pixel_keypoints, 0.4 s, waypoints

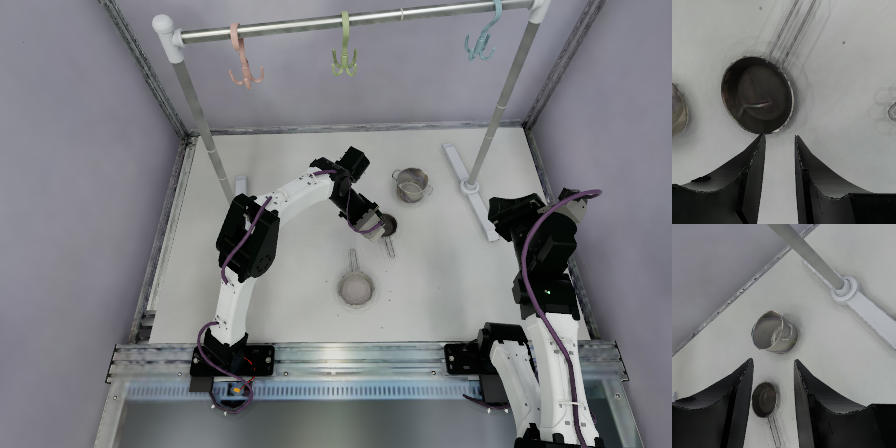R 355 -43 818, 12 -74 66, 75 51 43, 29. L 88 -5 1028, 59 54 60, -70 72 4, 21. Camera 973, -4 -49 -87

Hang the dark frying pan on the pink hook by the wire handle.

R674535500656460498671480502 L514475543532521539545502539
